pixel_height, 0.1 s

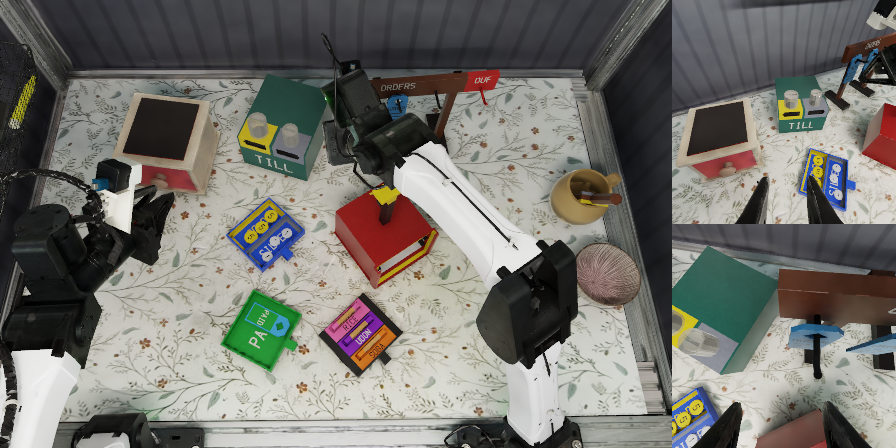R 35 740 483, -12 78 61, 98 0 19, 54. L -249 675 332, 38 37 85, 91 -1 -41, 24. Camera 928, 1 92 40, 100 -1 0

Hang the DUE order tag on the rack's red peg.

R359130188503507501499 L158197254500500500501
